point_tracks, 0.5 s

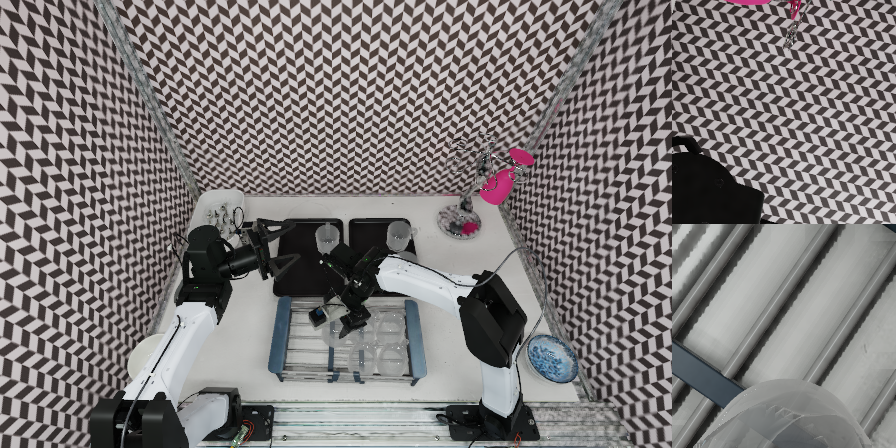R -2 255 821, -41 75 53, -55 -66 51, 66. L -100 41 722, 88 -32 35, -5 -80 -60, 91. Camera 887, 0 -63 -78
0: (356.0, 294.1, 0.758)
1: (344.7, 337.9, 0.799)
2: (326.4, 310.2, 0.843)
10: (239.2, 261.2, 0.681)
11: (288.4, 222.6, 0.689)
12: (294.9, 260.1, 0.756)

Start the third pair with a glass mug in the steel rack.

0: (356.6, 294.0, 0.757)
1: (341.1, 330.8, 0.809)
2: (331.6, 316.5, 0.833)
10: (239.1, 261.1, 0.681)
11: (288.3, 222.4, 0.689)
12: (294.9, 260.1, 0.756)
